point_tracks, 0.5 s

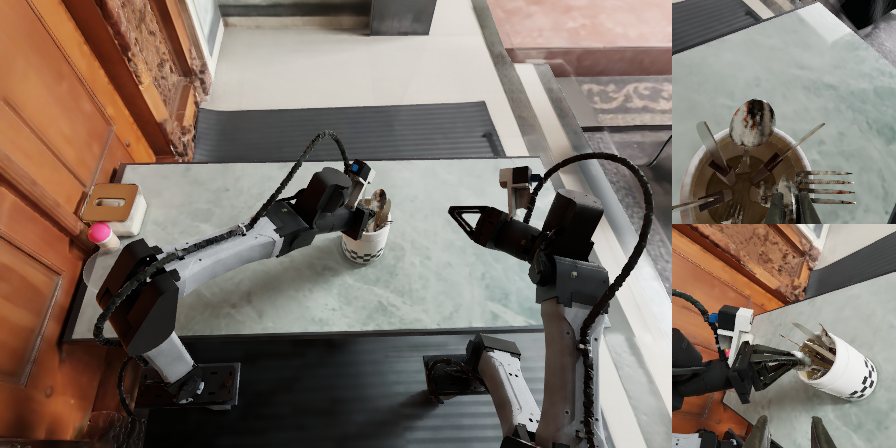R 222 -20 694, -67 -40 62, 63 12 77, 26. L 71 -24 822, 67 -10 74, 70 41 -58, 11. Camera 892, 1 -51 -86
0: (522.3, 241.3, 0.619)
1: (452.9, 211.2, 0.676)
2: (462.6, 214.8, 0.711)
10: (331.4, 217.6, 0.734)
11: (374.3, 215.6, 0.814)
12: (363.6, 210.1, 0.831)

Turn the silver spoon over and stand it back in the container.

0: (522.3, 241.3, 0.619)
1: (452.8, 211.2, 0.676)
2: (462.6, 214.8, 0.711)
10: (334.6, 222.3, 0.744)
11: (373.5, 219.3, 0.829)
12: (366.6, 215.5, 0.840)
